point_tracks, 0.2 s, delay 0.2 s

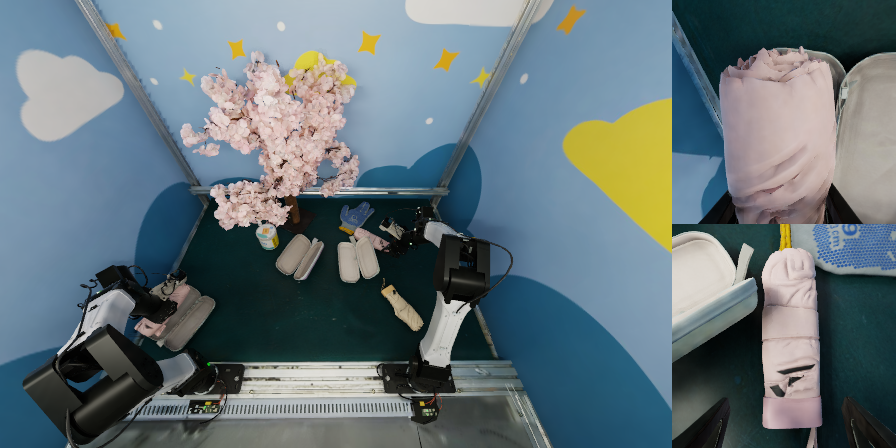R 214 80 905, -55 23 80, 51 -67 54, 83. L -548 267 706, -20 41 89, 88 47 -2, 51. Camera 803, 2 -63 -78
0: (412.0, 238.3, 0.809)
1: (382.9, 252.7, 0.877)
2: (392.5, 234.8, 0.933)
10: (144.0, 303.9, 0.599)
11: (175.1, 312.5, 0.705)
12: (155.8, 301.8, 0.707)

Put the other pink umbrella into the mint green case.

0: (416.5, 240.2, 0.802)
1: (385.6, 252.3, 0.874)
2: (395.6, 231.0, 0.923)
10: (146.9, 302.8, 0.622)
11: (176.9, 312.9, 0.724)
12: (160.5, 303.6, 0.729)
